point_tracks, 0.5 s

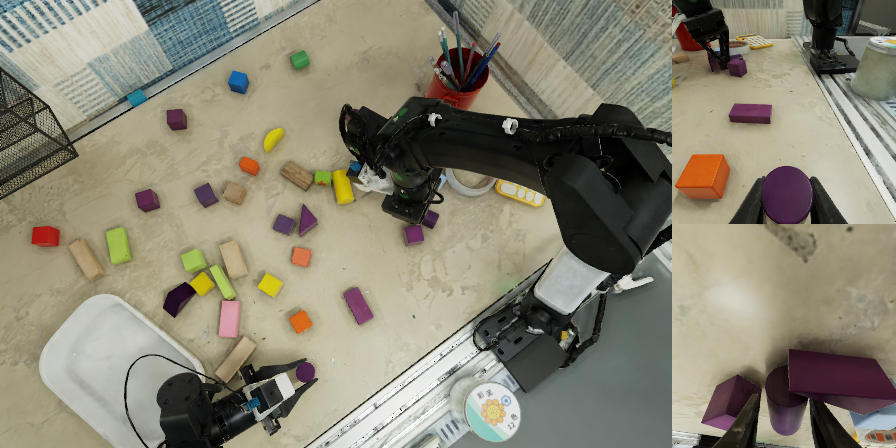R 139 -26 765, 20 37 91, 45 -86 25, 37. L -49 233 673, 85 -37 38, 48 84 -24, 30. Camera 762, 0 -26 -96
0: (411.2, 178.2, 0.656)
1: (407.6, 223.3, 0.758)
2: (420.7, 195.9, 0.772)
10: (232.7, 414.4, 0.627)
11: (312.0, 387.7, 0.667)
12: (297.2, 358.1, 0.679)

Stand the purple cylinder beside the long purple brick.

0: (405.2, 177.6, 0.668)
1: (402.0, 221.2, 0.771)
2: (415.0, 194.7, 0.785)
10: (232.7, 414.4, 0.627)
11: (311.6, 386.7, 0.668)
12: (297.6, 358.9, 0.679)
